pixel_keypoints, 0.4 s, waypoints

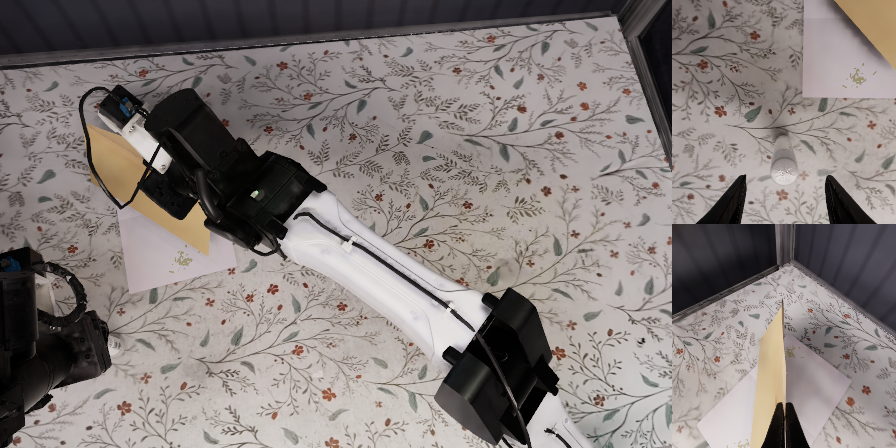R -226 -81 655, -71 -23 67, 53 -80 29, 2. L -307 134 628, -10 -6 99, 96 -25 9, 55. Camera 765, 1 -34 -94

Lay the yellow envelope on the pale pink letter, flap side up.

R393424563336408556344393553 L195718500272656500213680500
